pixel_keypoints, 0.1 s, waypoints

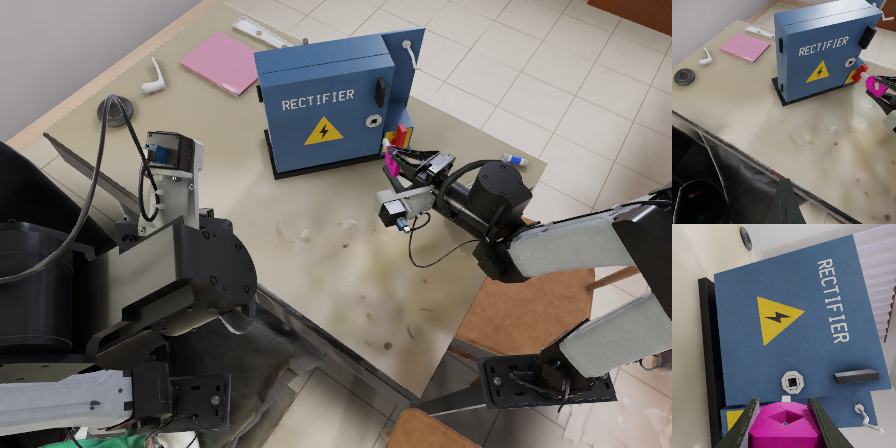R 94 -106 671, -73 -58 37, 12 -64 -76, 36. L -141 -7 444, 7 -45 89, 99 10 -3, 0. Camera 693, 2 -47 -88

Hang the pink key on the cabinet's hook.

R619459468560407473570375495 L321584503382492502364489502
